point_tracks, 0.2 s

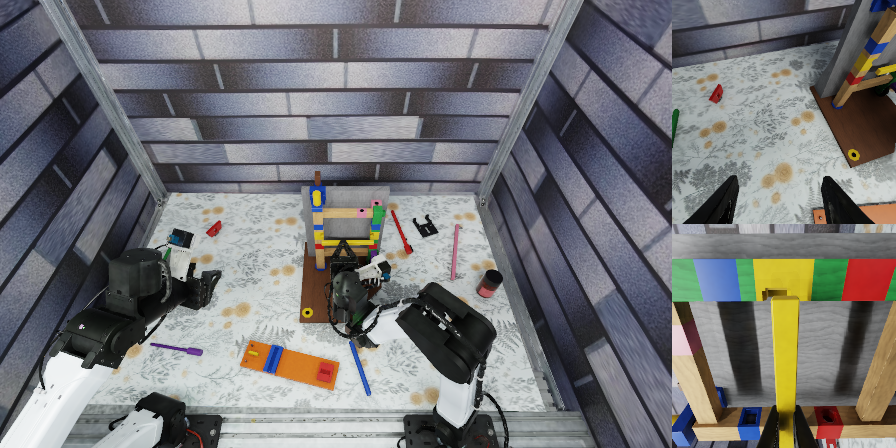R 19 56 868, -1 -76 65, 0 65 76, 11. L -279 101 714, 24 -24 94, 95 23 -19, 60. Camera 875, 0 -64 -77
0: (344.8, 286.7, 0.791)
1: (343.4, 242.0, 0.857)
2: (343.2, 249.2, 0.880)
10: (163.2, 296.5, 0.601)
11: (221.1, 276.5, 0.706)
12: (187.8, 266.6, 0.722)

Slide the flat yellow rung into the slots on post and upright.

0: (344.4, 285.7, 0.791)
1: (343.0, 242.2, 0.861)
2: (342.9, 246.8, 0.876)
10: (163.1, 296.5, 0.601)
11: (221.3, 276.5, 0.706)
12: (187.6, 266.5, 0.722)
